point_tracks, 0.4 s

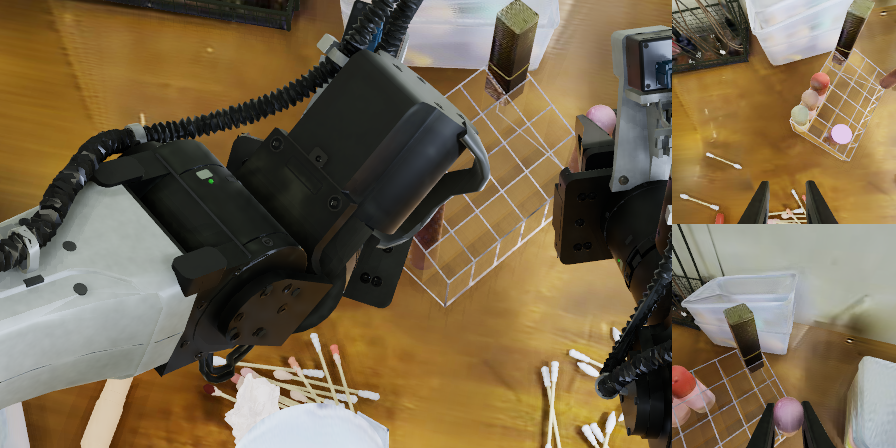R 171 -61 815, -14 -62 77, 99 -13 7, 19. L -2 -18 735, 11 -20 97, 95 31 -5, 25. Camera 765, 0 -52 -86
0: (665.4, 248.4, 0.722)
1: (572.3, 133.6, 0.813)
2: (631.3, 126.1, 0.816)
10: (303.9, 236.5, 0.619)
11: (369.4, 204.4, 0.734)
12: (295.3, 180.6, 0.736)

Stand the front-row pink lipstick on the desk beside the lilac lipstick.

0: (689.1, 238.0, 0.695)
1: (614.0, 119.8, 0.789)
2: (656.5, 117.3, 0.790)
10: (303.9, 236.5, 0.619)
11: (369.8, 204.6, 0.734)
12: (294.8, 180.5, 0.736)
